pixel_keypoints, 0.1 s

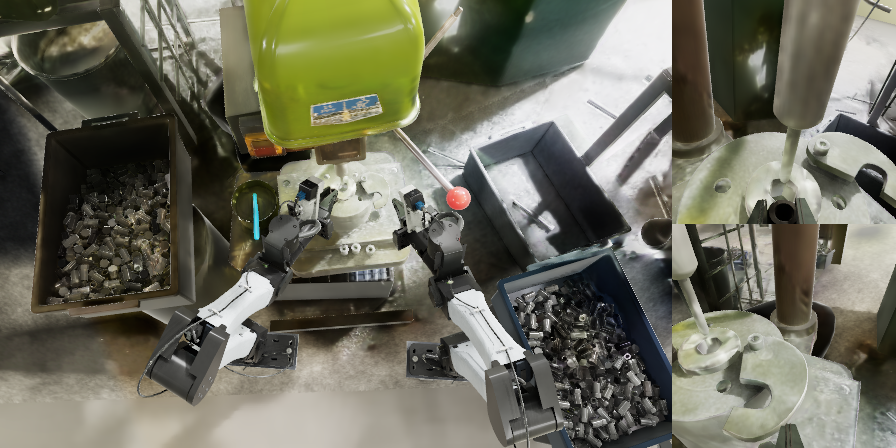R 130 -44 1075, -46 -70 55, 88 -46 16, 0. L -11 -66 1079, 54 -72 44, 84 44 -33, 17. Camera 1170, -3 -34 -94

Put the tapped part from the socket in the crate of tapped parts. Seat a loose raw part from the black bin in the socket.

R589528493553471490561464490 L465505495501448495494443490
